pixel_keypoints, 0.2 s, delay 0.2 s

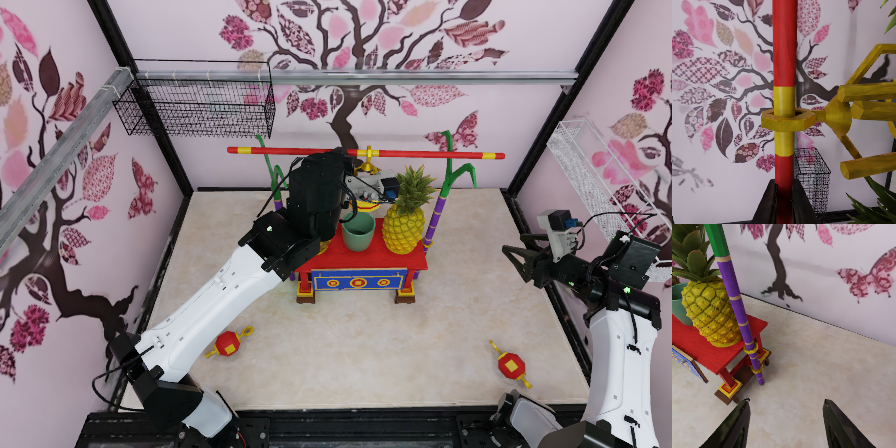R 379 43 715, -50 -40 77, 85 -42 33, 54. L 9 -128 633, 20 -70 68, -3 69 72, 11. Camera 880, 0 -63 -77

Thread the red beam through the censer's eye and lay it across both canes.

R739575500667543499692519502 L491463505503406496504393508
